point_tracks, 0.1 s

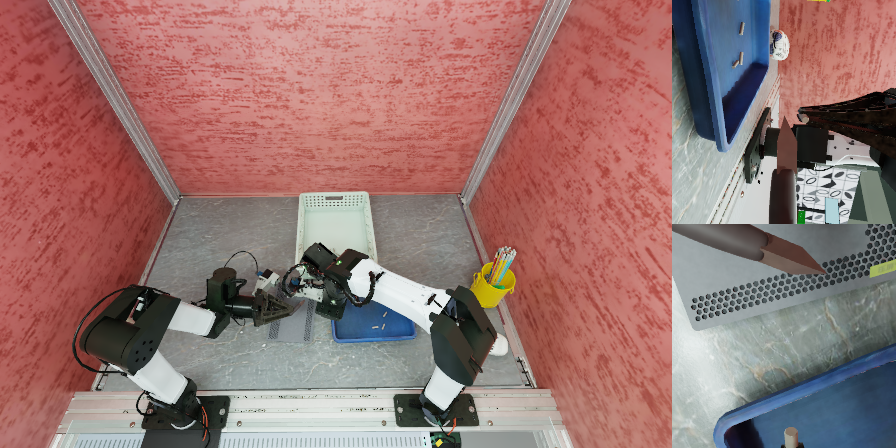R -19 225 824, -17 56 81, 28 -76 58, 3. L -127 233 828, 99 12 8, 14 -65 -75, 10. Camera 888, 0 -64 -77
0: (336.3, 291.4, 0.726)
1: (327.4, 312.5, 0.817)
2: (330.0, 304.4, 0.831)
10: (243.4, 306.5, 0.818)
11: (288.9, 308.7, 0.817)
12: (288.6, 313.5, 0.839)

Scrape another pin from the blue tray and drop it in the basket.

0: (328.0, 289.7, 0.697)
1: (316.2, 306.9, 0.793)
2: (319.2, 299.9, 0.804)
10: (243.4, 306.5, 0.819)
11: (288.8, 309.4, 0.820)
12: (288.6, 312.7, 0.836)
